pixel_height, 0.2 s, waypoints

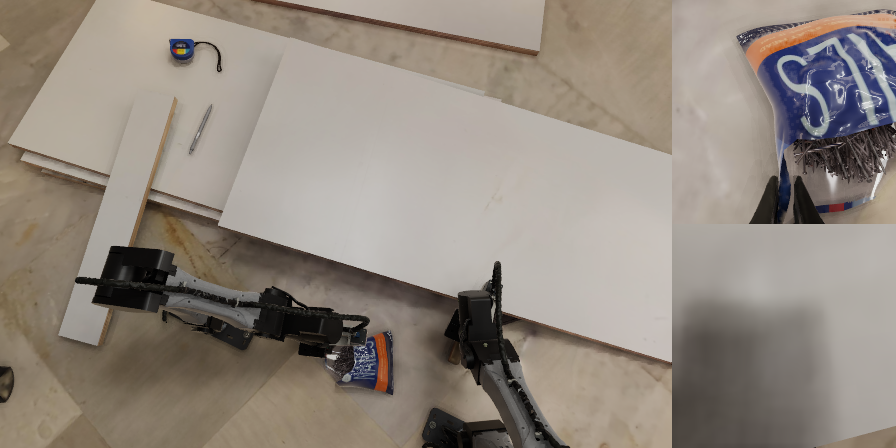R 299 1082 142, 19 91 37, 90 -1 -44, 22. L 0 1073 104, 51 86 -8, -15 0 -99, 12. Camera 1100, 0 95 33, 100 0 0

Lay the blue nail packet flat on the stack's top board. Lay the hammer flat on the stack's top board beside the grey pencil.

R462332019502502510478 L335336062501500502488
